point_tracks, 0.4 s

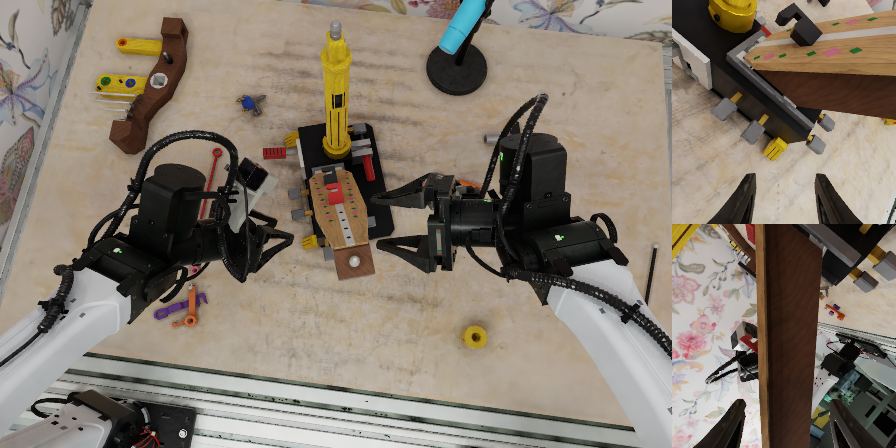R 60 -3 587, -93 -1 36, 15 90 41, 59. L -86 12 682, 72 -9 69, 62 52 -59, 42. Camera 764, -1 -25 -97
0: (481.7, 223.1, 0.544)
1: (379.9, 193.1, 0.571)
2: (386.4, 249.4, 0.603)
10: (203.3, 240.9, 0.600)
11: (289.5, 243.1, 0.664)
12: (266.8, 221.0, 0.700)

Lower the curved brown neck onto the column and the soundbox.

0: (487.4, 227.6, 0.536)
1: (383.4, 197.1, 0.560)
2: (389.5, 254.8, 0.593)
10: (203.3, 240.7, 0.600)
11: (289.4, 242.9, 0.664)
12: (266.9, 221.0, 0.700)
